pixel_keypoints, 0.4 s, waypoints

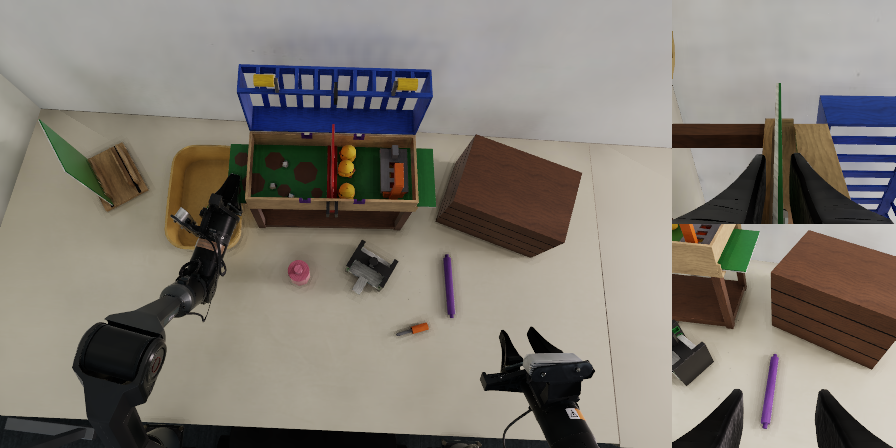R 292 182 717, -11 -63 77, 99 -9 7, 39. L -203 -87 896, 27 -92 28, 4 -28 -96, 12. Camera 1002, 3 -28 -96

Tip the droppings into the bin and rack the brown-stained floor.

R716772500661671500700665500 L366517499386432506388438493
